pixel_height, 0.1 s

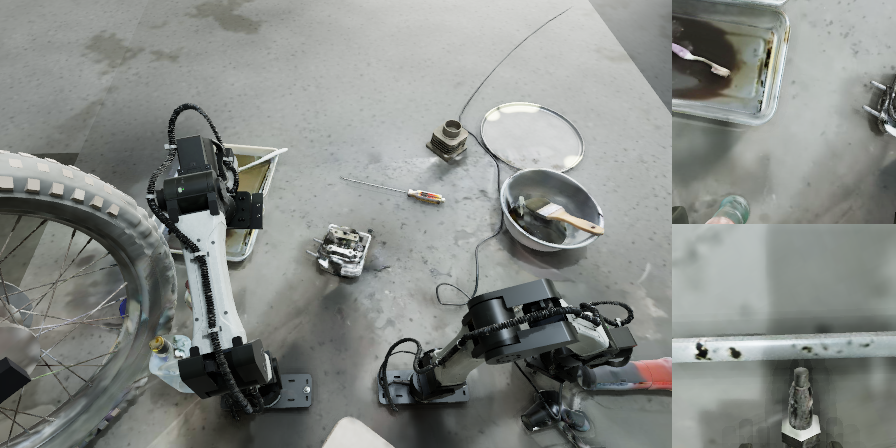R 455 948 240, 0 100 7, 89 3 -45, 33. L -210 653 460, -1 88 48, 100 0 0, 94. Camera 968, 0 83 56, 100 1 0

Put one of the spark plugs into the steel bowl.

R532366003501499499501 L233215315
